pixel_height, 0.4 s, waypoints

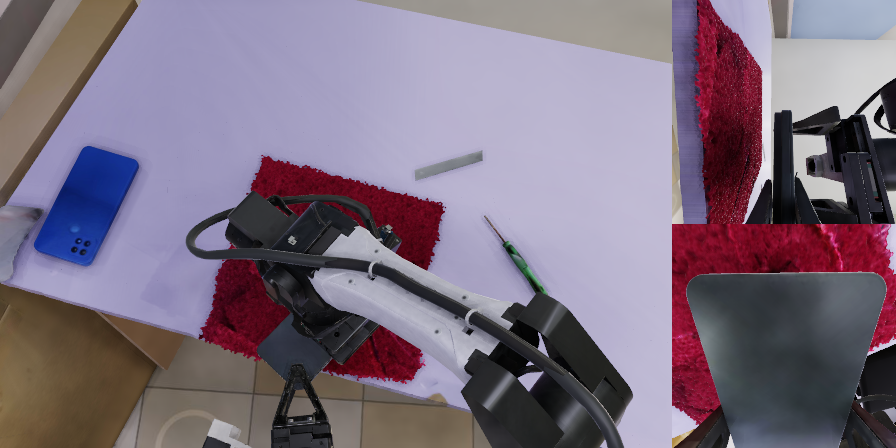R -14 883 219, 3 100 -2, 72 -4 -69, 73. L -43 885 153, -9 0 100, -2 -100 0, 13. Camera 946, 0 93 36, 100 0 0

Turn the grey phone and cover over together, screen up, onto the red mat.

R324322063500500500490 L298377062500500500487
